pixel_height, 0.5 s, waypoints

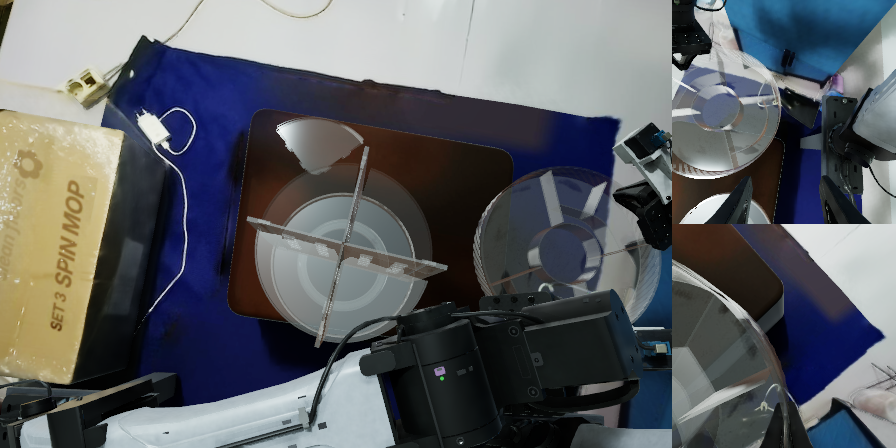R 400 670 151, -27 90 35, 78 0 62, 4. L 217 512 -44, 63 77 -4, 3 -8 -100, 50. Camera 835, 0 99 16, 100 0 0

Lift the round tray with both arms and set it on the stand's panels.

R626200177501502503496 L567348262503531492499
